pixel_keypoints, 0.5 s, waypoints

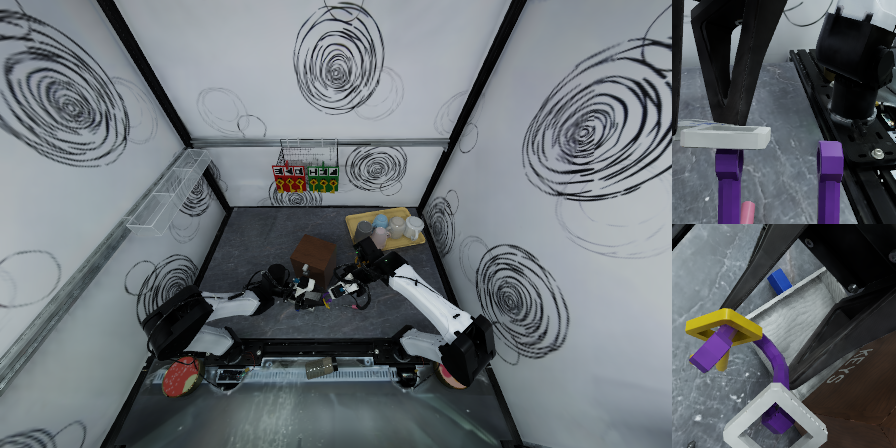R 13 224 722, -67 50 55, -47 -86 21, 27. L -48 263 732, 98 21 2, -15 75 -64, 40. Camera 892, 1 -64 -77

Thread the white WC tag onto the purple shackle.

R525578519503603519499589516 L454599500485620506488599496
